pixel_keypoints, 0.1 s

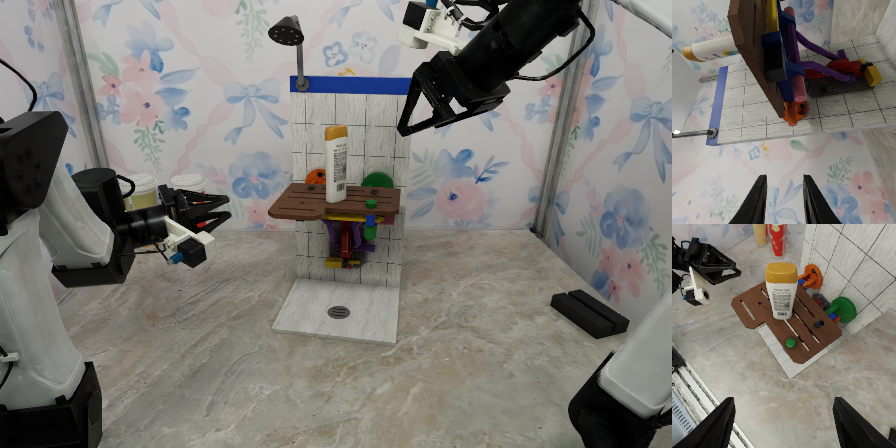R 114 -129 535, -51 45 73, 69 -29 66, 71. L -193 -26 707, 87 -25 43, -4 82 56, 25. Camera 484, 1 -92 -40

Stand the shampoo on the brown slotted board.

R663243500567356497608343503 L311504500388492498385462502
